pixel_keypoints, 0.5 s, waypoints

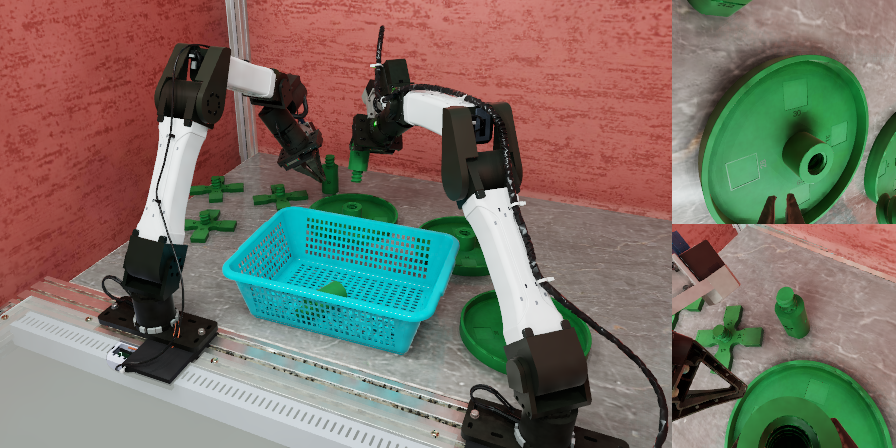R 54 -167 1201, -38 18 91, 93 5 37, 41. L -35 -107 1257, 54 70 48, 84 -39 -38, 7. Camera 618, -1 -87 -49

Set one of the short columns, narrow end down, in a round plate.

R532386516509416524517413510 L455421533490481507483487504
